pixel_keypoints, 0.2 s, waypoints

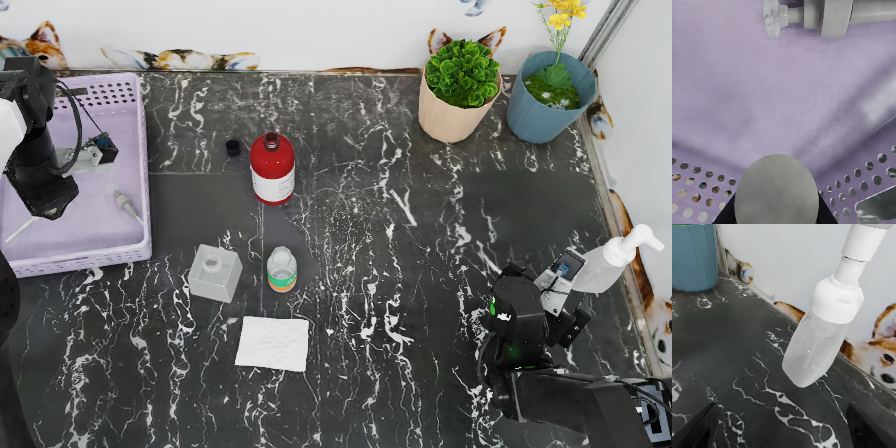R 333 90 867, 61 -45 65, 77 55 -34, 92. L -436 -31 865, -24 48 84, 63 74 -24, 35. Camera 858, 7 -46 -89

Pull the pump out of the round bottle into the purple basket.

R696638489702530476765609481 L202419520223499517216484509
